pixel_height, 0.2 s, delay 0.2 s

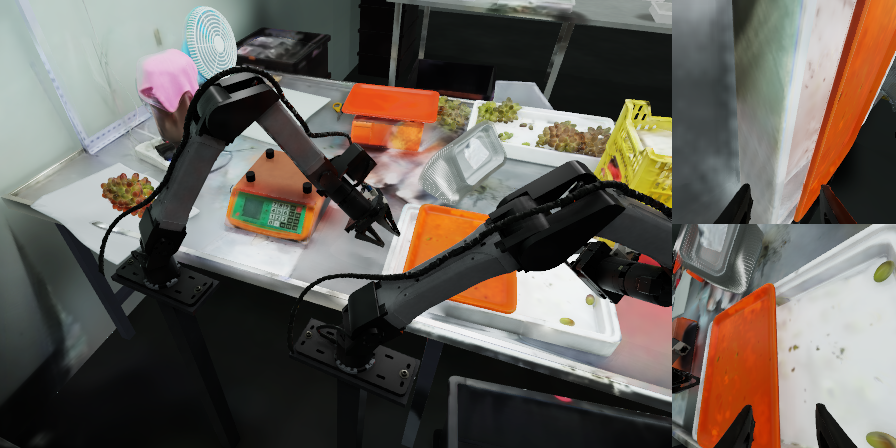R 451 585 550, -18 57 80, 74 62 -27, 43. L 120 664 708, 71 65 -29, 65 -75 -9, 48. Camera 731, 0 66 75, 100 0 0

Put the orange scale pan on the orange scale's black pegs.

R554268111495500529502 L400215128505504479501
